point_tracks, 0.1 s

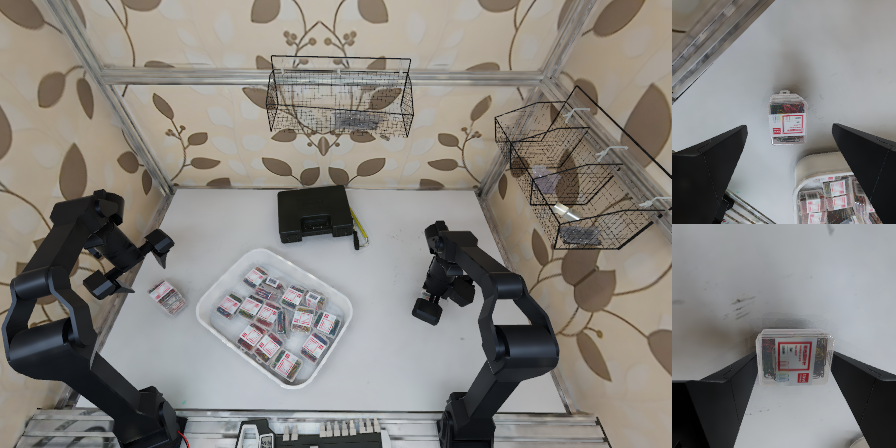R 245 208 805, -2 69 72, -47 63 -61, 61. L -468 132 751, 2 63 78, 61 -62 49, 79. Camera 791, 0 -64 -77
0: (439.9, 276.8, 0.718)
1: (432.1, 290.5, 0.830)
2: (423.5, 314.7, 0.780)
10: (119.3, 250.1, 0.657)
11: (164.9, 263.6, 0.775)
12: (128.3, 292.0, 0.726)

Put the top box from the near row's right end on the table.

0: (439.6, 277.5, 0.720)
1: (431.6, 292.2, 0.830)
2: (423.7, 314.2, 0.784)
10: (119.4, 250.0, 0.658)
11: (164.9, 263.6, 0.775)
12: (128.4, 291.9, 0.726)
